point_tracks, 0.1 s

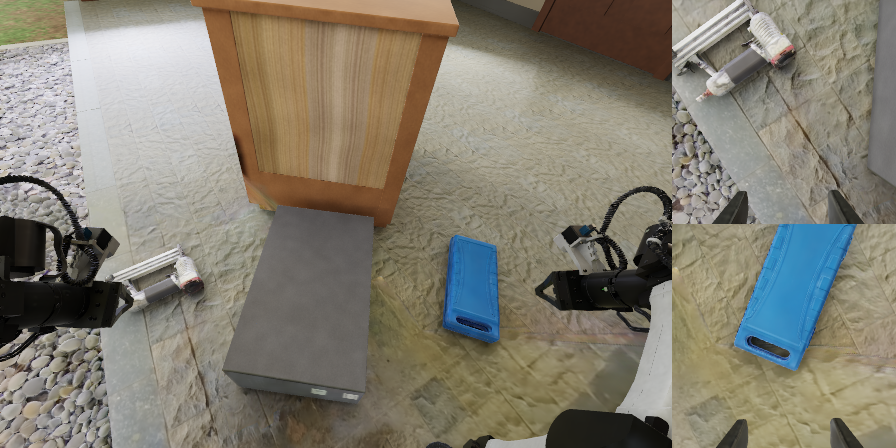R 428 133 581, -13 25 96, 99 2 13, 46. L -386 134 509, -3 23 97, 100 7 1, 46. Camera 789, 6 -64 -77
0: (616.0, 289.2, 0.465)
1: (537.4, 291.4, 0.576)
2: (567.4, 290.9, 0.585)
10: (49.0, 304.0, 0.392)
11: (132.1, 302.7, 0.509)
12: (93.9, 300.3, 0.508)

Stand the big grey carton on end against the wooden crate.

0: (603.2, 289.3, 0.471)
1: (534.0, 285.8, 0.585)
2: (542.1, 284.1, 0.589)
10: (52.4, 322.9, 0.389)
11: (129.9, 310.5, 0.507)
12: (119.6, 308.0, 0.509)
